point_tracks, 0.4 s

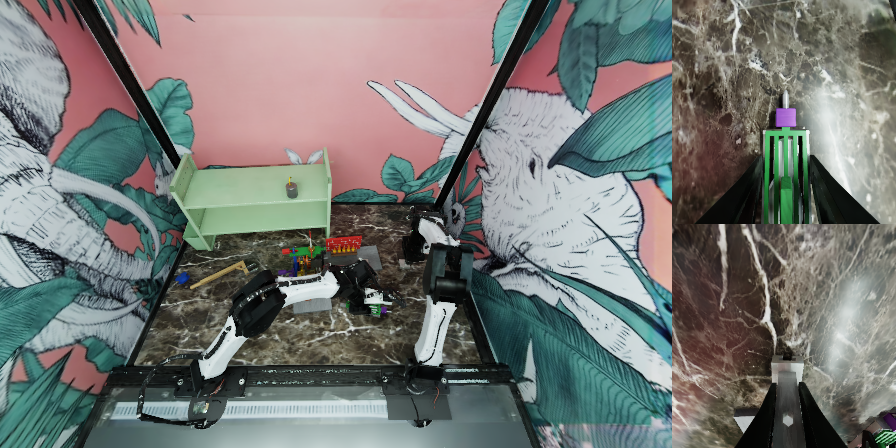R 284 140 984, -2 63 78, 2 78 -63, 20. L 120 297 883, 51 60 62, -14 76 -63, 46. Camera 891, 2 -63 -77
0: (415.9, 242.1, 0.891)
1: (406.8, 255.2, 0.997)
2: (408.8, 263.9, 0.972)
10: (354.2, 293.1, 0.809)
11: (369.2, 317.0, 0.862)
12: (370.2, 298.7, 0.904)

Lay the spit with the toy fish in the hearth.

0: (415.7, 242.6, 0.893)
1: (406.1, 253.2, 1.005)
2: (409.2, 266.9, 0.966)
10: (354.0, 291.0, 0.804)
11: (369.6, 308.5, 0.872)
12: (369.9, 303.0, 0.884)
